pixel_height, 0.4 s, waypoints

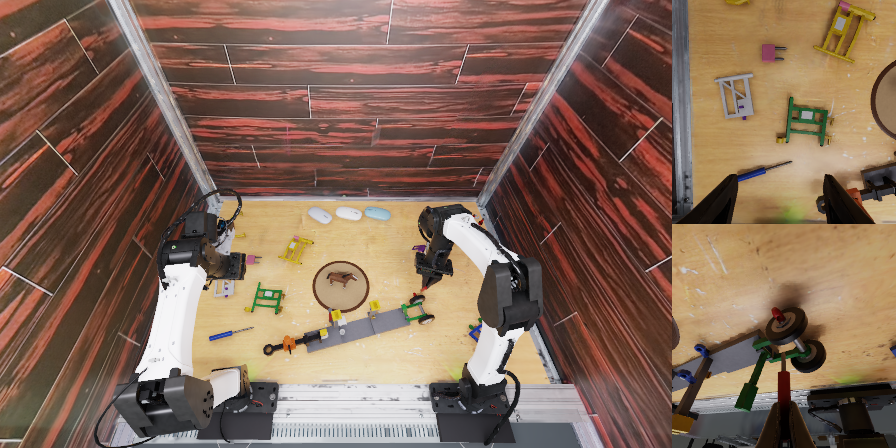R 269 778 389, -11 94 -31, 97 3 -25, 9. L -281 677 380, 1 92 38, 100 -1 0, 59. Camera 911, 0 78 62, 100 0 0

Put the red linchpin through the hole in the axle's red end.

R422280127481589509491 L231270235500500501501
